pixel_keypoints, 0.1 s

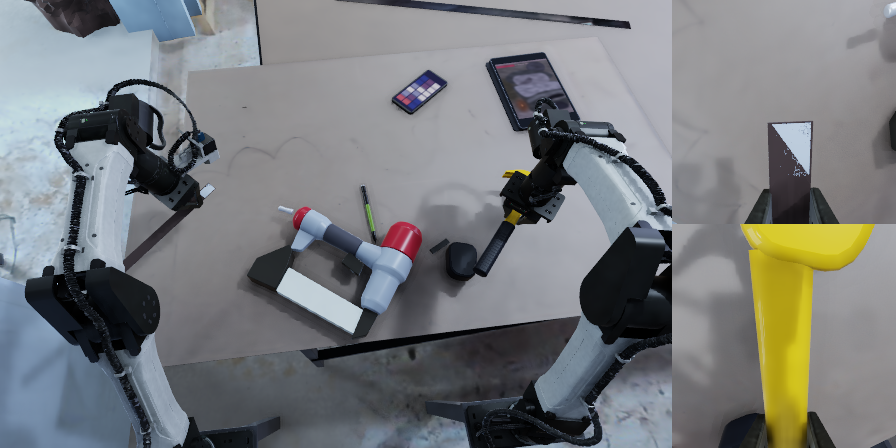R 375 -16 773, 2 46 89, 79 54 -29, 23. L -287 -49 741, 22 32 92, 77 53 -36, 21. Camera 791, -2 -42 -91

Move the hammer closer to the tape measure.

R706449486674491484683496495 L319425500362468505355460495
